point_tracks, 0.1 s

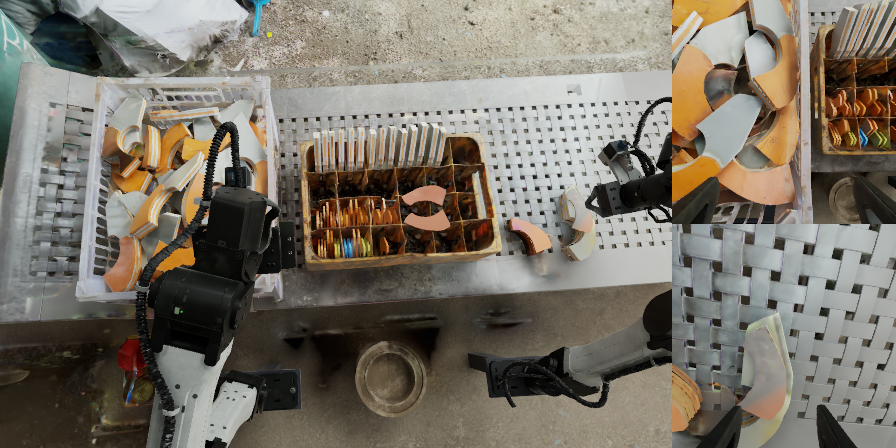R 588 -50 868, -3 9 100, 98 -19 5, 54. L -132 16 615, -5 -26 96, 100 -4 4, 94. Camera 914, 2 -24 -97
0: (646.6, 192.1, 0.748)
1: (586.2, 204.7, 0.866)
2: (618.0, 198.3, 0.870)
10: (237.1, 261.1, 0.499)
11: (288.4, 232.8, 0.617)
12: (215.0, 235.8, 0.613)

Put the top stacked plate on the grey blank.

0: (675.6, 196.2, 0.697)
1: (605.4, 200.2, 0.815)
2: (639.3, 192.6, 0.818)
10: (237.0, 261.3, 0.499)
11: (288.2, 232.8, 0.617)
12: (214.8, 235.9, 0.612)
